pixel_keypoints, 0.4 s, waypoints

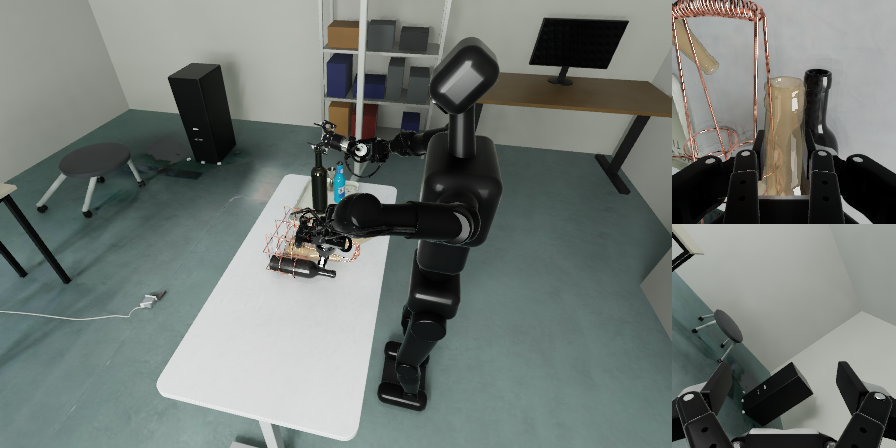R -117 -422 1653, -91 -36 23, 33 -93 -17, 87. L -38 115 1256, -5 40 91, -23 89 -40, 32. Camera 1020, 0 -77 -64

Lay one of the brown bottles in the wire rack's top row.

L474529515474550518475543508
